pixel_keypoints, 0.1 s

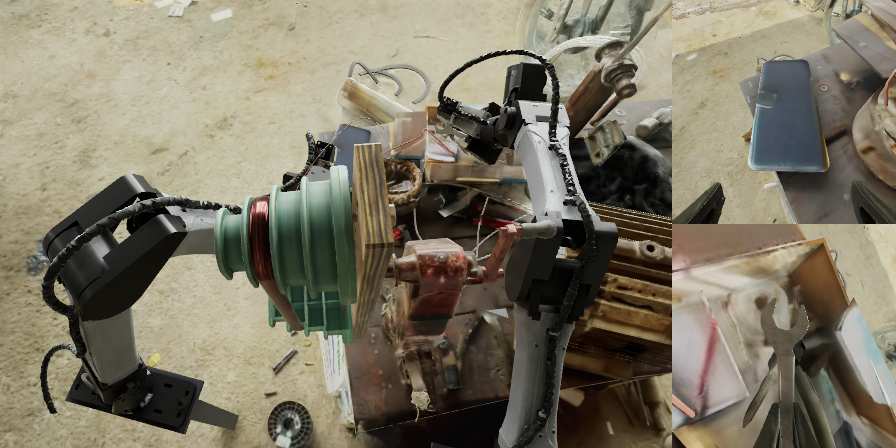R 278 -176 906, -16 -9 98, 47 -88 0, 11. L -19 -75 862, 26 -45 86, 95 29 -14, 93. Camera 790, 0 -46 -89

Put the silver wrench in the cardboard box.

R664360506631374505636362505 L471482500519456500463431501
